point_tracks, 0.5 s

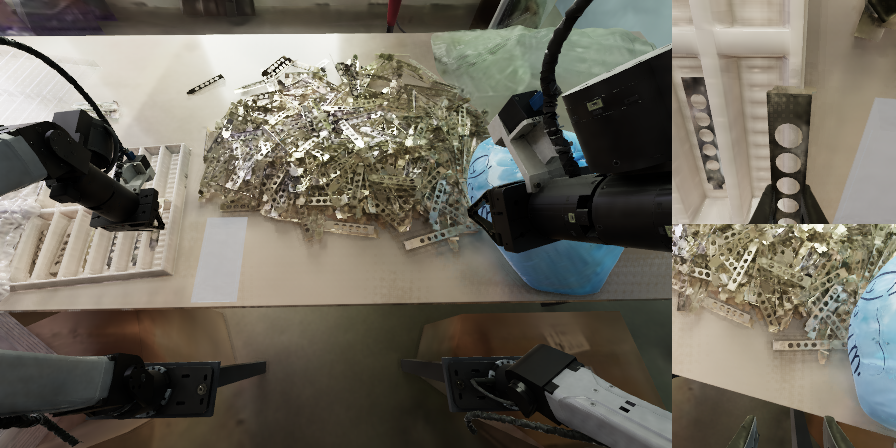R 197 -20 349, -14 -6 99, 96 -26 12, 40. L -364 3 551, 2 38 93, 99 -11 3, 17. Camera 568, 0 -42 -91
0: (590.1, 208.9, 0.231)
1: (469.2, 214.6, 0.345)
2: (511.2, 202.9, 0.353)
10: (107.9, 197.8, 0.440)
11: (164.2, 224.6, 0.551)
12: (145.6, 226.7, 0.550)

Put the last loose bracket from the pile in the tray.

0: (590.4, 208.8, 0.230)
1: (469.3, 214.6, 0.345)
2: (511.5, 202.7, 0.353)
10: (101.5, 202.5, 0.444)
11: (153.6, 229.2, 0.556)
12: (142.5, 230.2, 0.555)
